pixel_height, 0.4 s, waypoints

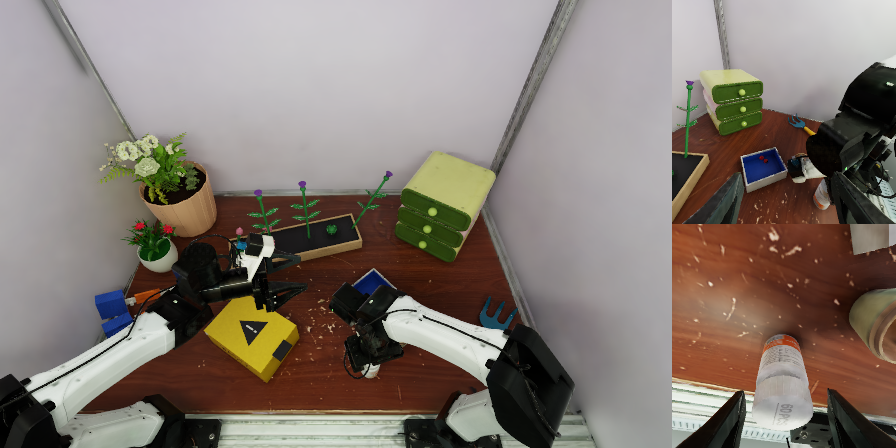R 70 802 258, 3 100 -3, 95 -2 30, 62. L -88 589 360, 97 9 24, 25 -13 -96, 68. Camera 877, -1 77 64, 100 2 0

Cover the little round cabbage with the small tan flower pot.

R373356089501500503501 L300269275455489500501
